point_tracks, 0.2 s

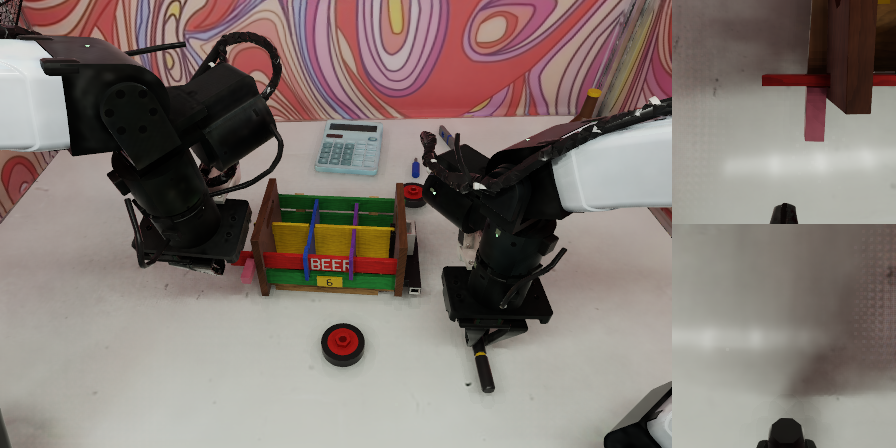R 168 134 523, 1 74 68, 100 1 -3, 13. L -136 47 501, 4 54 84, 99 8 -10, 0. Camera 495, -3 -74 -68
0: (503.0, 269.4, 0.442)
1: (463.9, 336.6, 0.523)
2: (492.1, 337.1, 0.522)
10: (179.9, 204.4, 0.400)
11: (224.6, 266.0, 0.500)
12: (207.6, 264.4, 0.502)

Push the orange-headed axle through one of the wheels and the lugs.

0: (526.2, 266.7, 0.442)
1: (491.0, 335.7, 0.522)
2: (507.9, 335.2, 0.522)
10: (180.0, 204.4, 0.400)
11: (224.5, 265.9, 0.500)
12: (207.5, 264.4, 0.502)
